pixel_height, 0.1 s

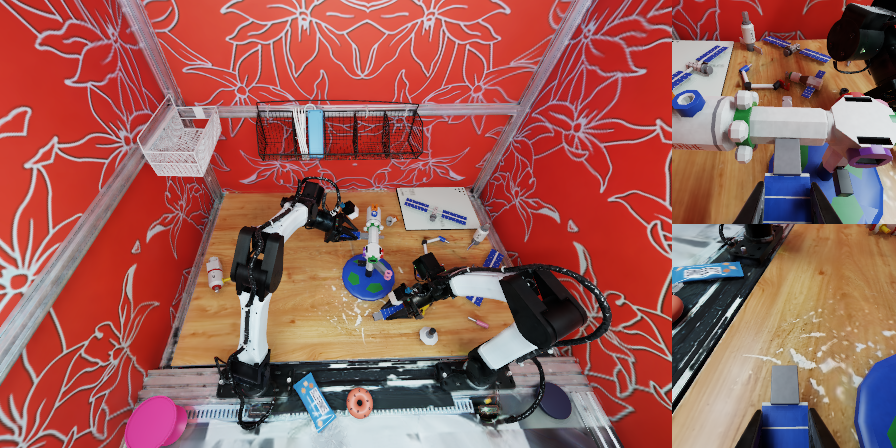R 162 802 319, -85 47 -25, -29 -2 96, 31. L 63 703 544, 89 44 -7, -8 -1 -100, 31. Camera 863, 0 77 64, 100 -1 0

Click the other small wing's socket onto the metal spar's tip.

R393308083499502500469 L354234160500500500469
